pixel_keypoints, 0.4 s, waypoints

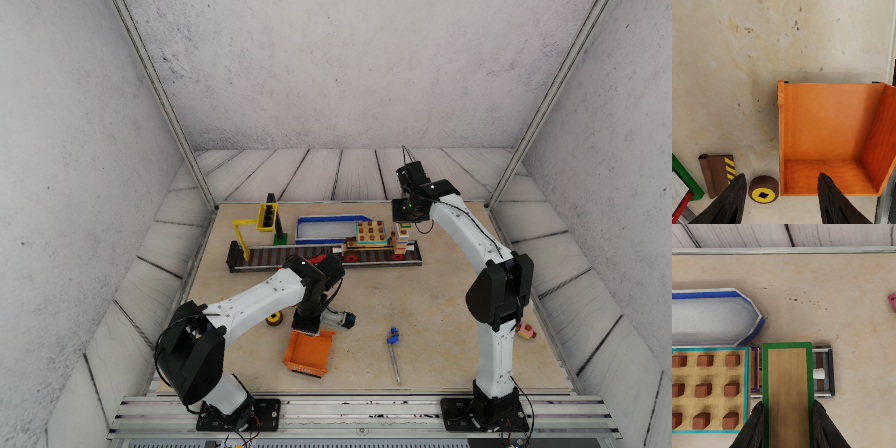R 208 -27 911, -2 15 99, 100 -3 2, 31. L -64 270 793, 0 66 75, -21 73 -65, 52. Camera 880, -1 -66 -75

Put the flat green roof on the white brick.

R576480512564491511570491510 L473618498473670496481628502
